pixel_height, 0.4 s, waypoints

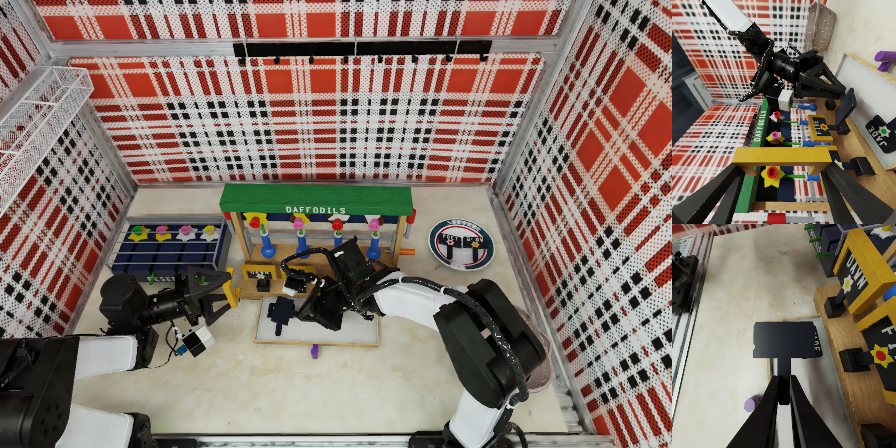R -76 783 395, -72 69 4, 14 9 99, 13. L -219 677 397, 95 0 31, 1 100 -3, 77. Camera 877, -1 77 64, 100 1 0

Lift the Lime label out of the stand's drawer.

R298292152555459538487 L258309205502519501459
